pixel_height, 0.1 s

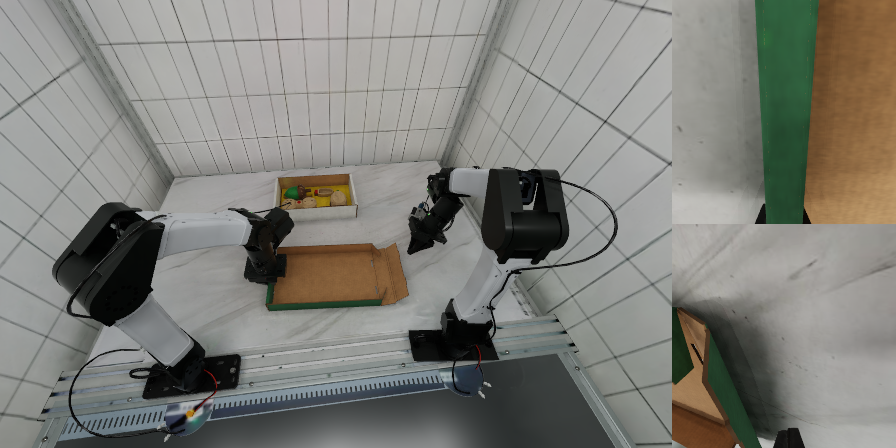R 220 621 444, -41 89 -19, 91 40 -9, 0. L -180 654 360, 0 100 2, 100 0 5, 8. Camera 675, 0 75 66, 100 0 0

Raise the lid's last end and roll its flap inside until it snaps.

R406256026489499520500 L272281021500500500492
